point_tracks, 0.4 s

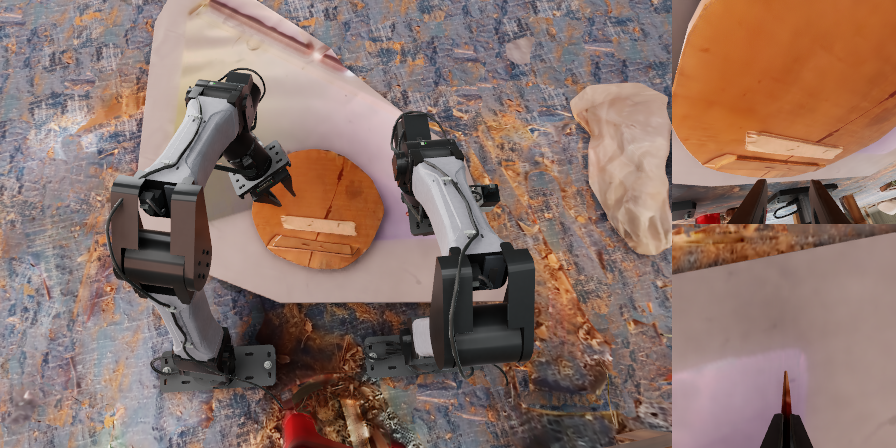R 176 -10 894, 31 29 91, 6 94 -33, 5. L -95 -52 894, 41 49 77, 83 -56 -8, 28. Camera 913, -1 -31 -95
0: (423.9, 195.9, 0.785)
1: (432.6, 212.1, 0.898)
2: (434.4, 225.3, 0.890)
10: (247.0, 155.4, 0.802)
11: (294.4, 187.8, 0.892)
12: (272.5, 202.8, 0.896)

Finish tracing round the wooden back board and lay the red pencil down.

0: (420.6, 216.5, 0.801)
1: (453.3, 219.6, 0.895)
2: (456.2, 230.0, 0.889)
10: (231.4, 156.6, 0.776)
11: (283.4, 187.9, 0.868)
12: (254.4, 206.7, 0.873)
